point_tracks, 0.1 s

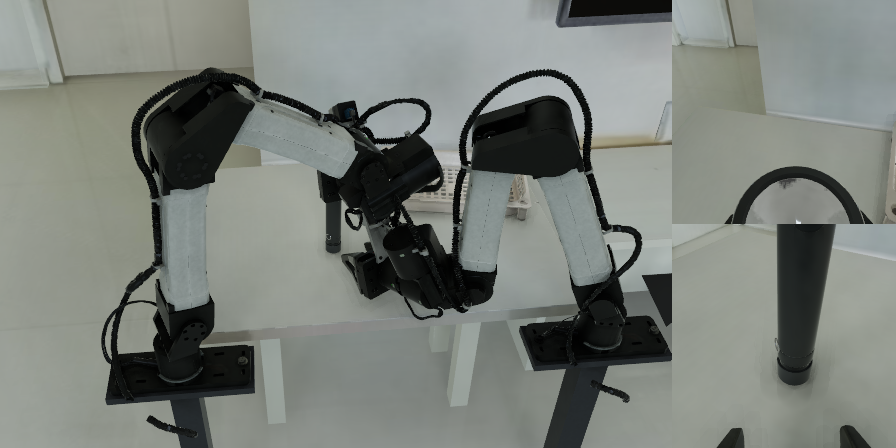R 37 50 1258, -56 -25 79, 80 -39 45, 45. L -2 -102 1218, -33 -37 87, 94 -22 27, 48. Camera 876, 0 -78 -63
0: (404.3, 276.0, 1.163)
1: (342.8, 261.8, 1.243)
2: (373.7, 246.0, 1.272)
10: (361.6, 184.2, 1.114)
11: (354.3, 156.2, 1.227)
12: (314.4, 164.5, 1.209)

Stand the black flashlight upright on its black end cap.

0: (406.7, 278.3, 1.162)
1: (345.8, 264.3, 1.244)
2: (377.5, 248.6, 1.273)
10: (362.2, 182.6, 1.115)
11: (351.7, 157.4, 1.228)
12: (318.1, 165.1, 1.213)
